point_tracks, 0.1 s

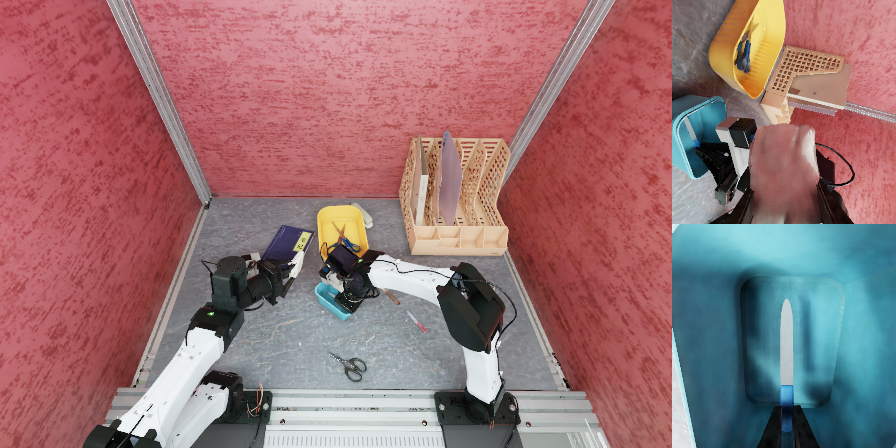R 36 237 897, -16 56 81, 60 -60 53, 7. L -110 116 772, 67 -31 68, 10 -87 -49, 37. Camera 885, 2 -64 -77
0: (356.5, 287.6, 0.800)
1: (345.4, 306.5, 0.890)
2: (350.5, 299.9, 0.905)
10: (253.5, 290.0, 0.691)
11: (293.7, 259.9, 0.758)
12: (293.0, 277.4, 0.786)

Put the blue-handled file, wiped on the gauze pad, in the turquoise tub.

0: (356.0, 287.6, 0.800)
1: (345.6, 305.2, 0.893)
2: (349.4, 300.2, 0.904)
10: (253.5, 290.0, 0.691)
11: (293.5, 265.7, 0.767)
12: (293.3, 271.9, 0.777)
